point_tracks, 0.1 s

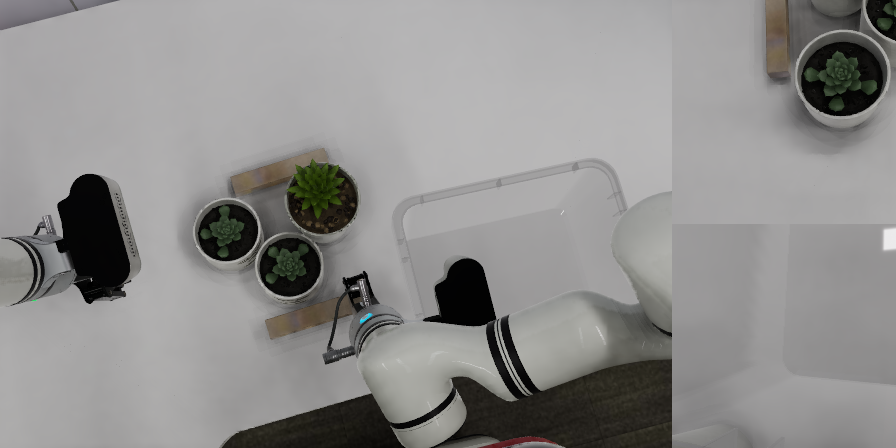R 26 91 947, -11 -11 99, 28 95 14, 24. L -248 33 907, 14 -3 99, 29 96 -1, 57. Camera 986, 0 -24 -97
0: (374.9, 328.9, 0.828)
1: (353.4, 285.6, 0.944)
2: (364.2, 321.8, 0.950)
10: (57.6, 263.3, 0.788)
11: (119.7, 288.3, 0.907)
12: (99.1, 220.5, 0.907)

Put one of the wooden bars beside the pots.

0: (374.0, 328.7, 0.833)
1: (355.4, 295.8, 0.950)
2: (360.3, 312.1, 0.953)
10: (57.7, 263.1, 0.788)
11: (119.6, 287.5, 0.907)
12: (99.4, 221.1, 0.907)
